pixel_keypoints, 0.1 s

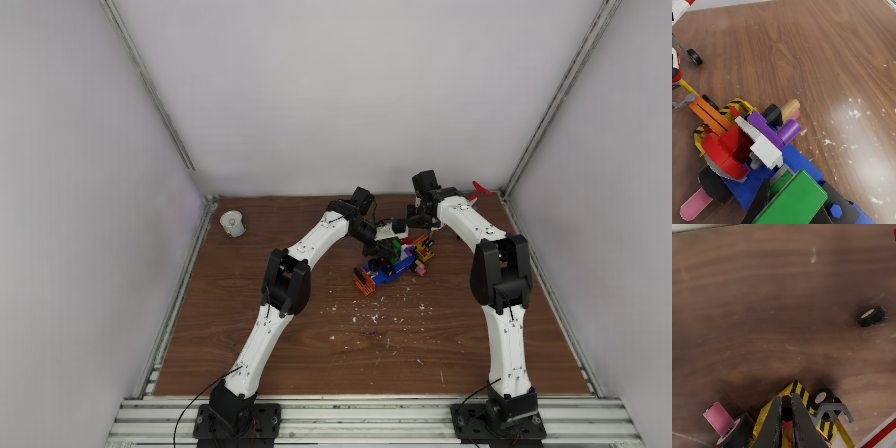R 269 -5 1021, 6 22 97, 99 7 -8, 10. L 174 84 937, 79 51 34, -22 76 -61, 22. Camera 879, -4 -64 -77

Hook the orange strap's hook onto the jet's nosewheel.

R589484501582497500588499498 L527512500557546507558537493
